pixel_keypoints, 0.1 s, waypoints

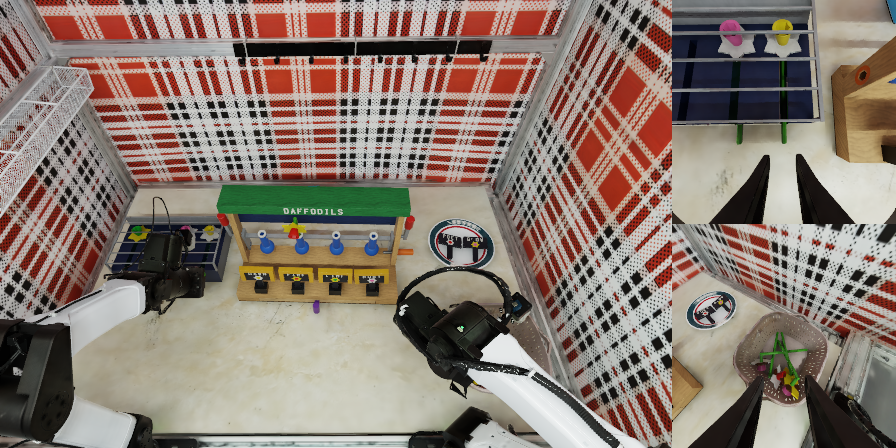R 280 211 702, 65 10 75, 54 64 -55, 43. L -337 134 926, 2 9 100, 100 1 -2, 29. Camera 877, -1 -64 -77

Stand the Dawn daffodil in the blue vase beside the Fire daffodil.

R628688501640652503669698498 L340588522373584519350584519
